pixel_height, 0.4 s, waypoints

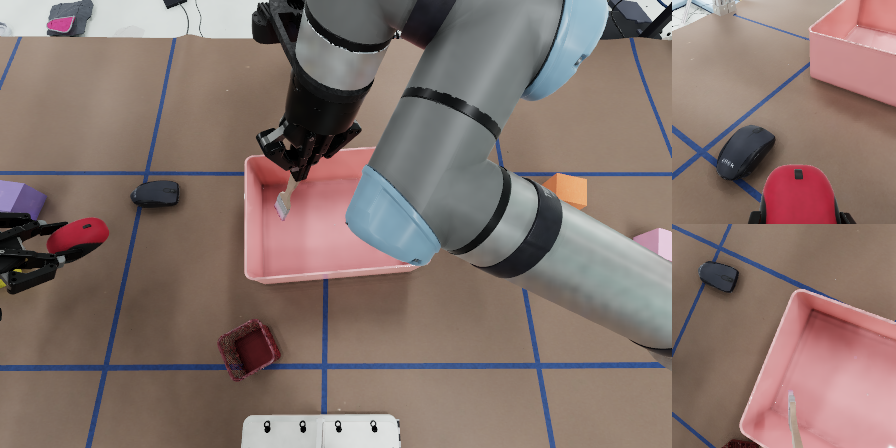R -45 410 227, -27 96 -11, 84 29 45, 6. L -446 563 175, 55 71 43, 61 0 -79, 56. Camera 684, 1 94 34, 100 -1 0

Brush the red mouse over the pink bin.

R256207254499435491494 L069240121500500500460
